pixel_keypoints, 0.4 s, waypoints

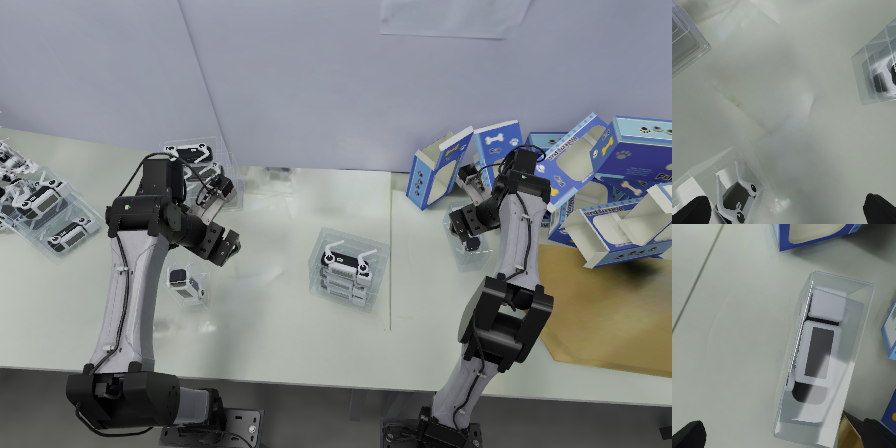R 310 -3 940, -11 20 97, 93 -34 17, 91. L -237 27 822, 24 15 96, 86 43 -28, 91. Camera 960, -1 -55 -84

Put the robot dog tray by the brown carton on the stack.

R667467516620500517668489507 L321516434381529463323519435
